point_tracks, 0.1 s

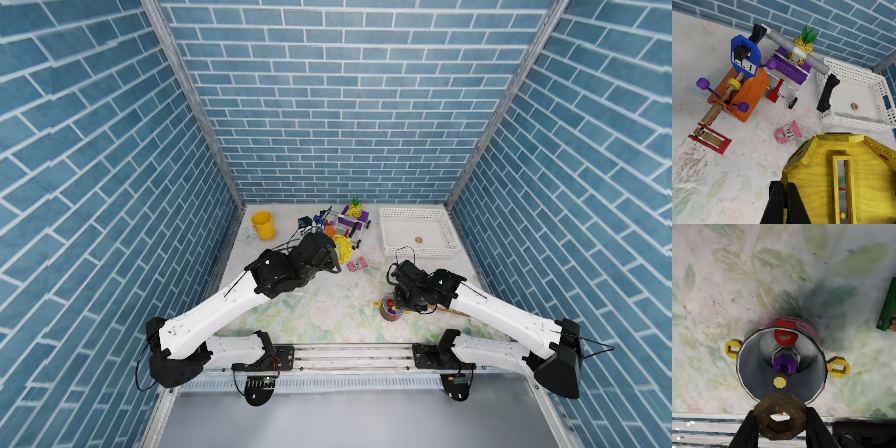R 221 273 754, -16 48 87, 98 20 7, 33. L -37 83 660, 25 -16 95, 93 -22 -28, 4. Camera 864, 1 -65 -76
0: (416.4, 296.5, 0.650)
1: (392.4, 301.7, 0.752)
2: (407.2, 304.3, 0.756)
10: (308.9, 264.7, 0.545)
11: (327.3, 250.5, 0.656)
12: (320.1, 252.0, 0.663)

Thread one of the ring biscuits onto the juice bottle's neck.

0: (416.0, 300.9, 0.650)
1: (392.9, 303.8, 0.754)
2: (404.6, 306.5, 0.757)
10: (308.9, 264.8, 0.545)
11: (326.7, 250.7, 0.657)
12: (320.7, 251.9, 0.662)
